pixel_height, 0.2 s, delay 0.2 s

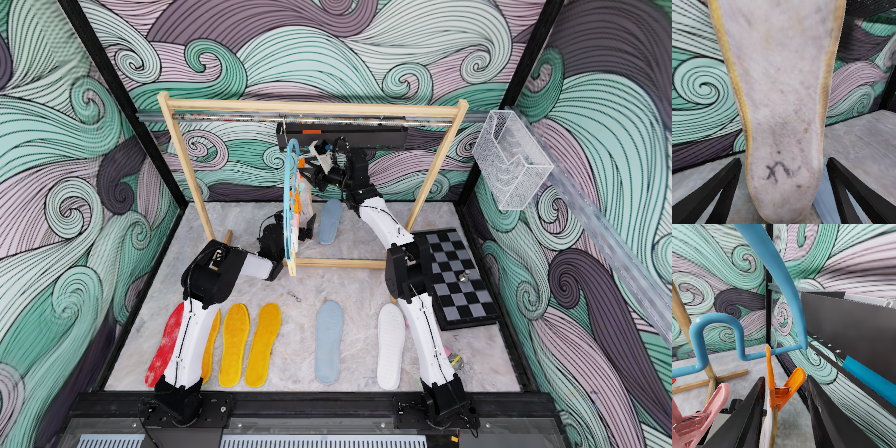R -100 565 723, -89 -1 45, 45 -10 89, 39. L -122 752 701, 37 -2 93, 93 5 -37, 88. Camera 877, 0 76 65, 100 1 0

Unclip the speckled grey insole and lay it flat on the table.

R302168301497499499501 L302213123499500500501
